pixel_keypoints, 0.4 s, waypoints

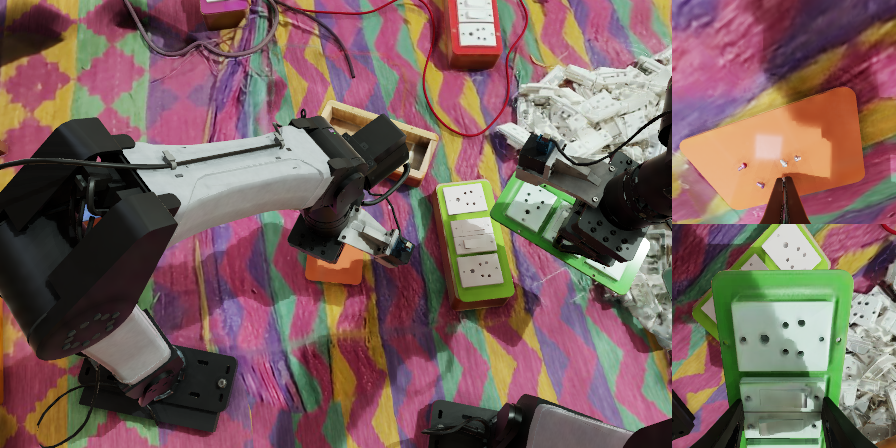R 282 1 590, -13 25 96, 56 -78 28, 56. L -12 21 711, 0 33 94, -42 85 -30, 3. Camera 704, 0 -33 -94

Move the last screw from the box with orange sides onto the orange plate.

R808456500722536502748468498 L490476499486535498495510500
